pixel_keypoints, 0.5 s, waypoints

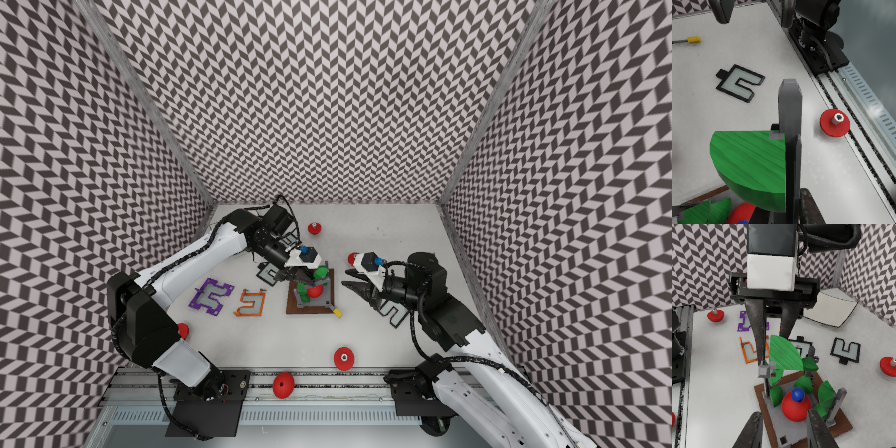R 30 136 552, -90 -10 43, 36 -73 58, 25. L -65 154 604, 74 63 25, -37 68 -63, 14. Camera 799, -1 -63 -77

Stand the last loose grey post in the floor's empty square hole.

R560594477507591473514563481 L443537502478577506481568489
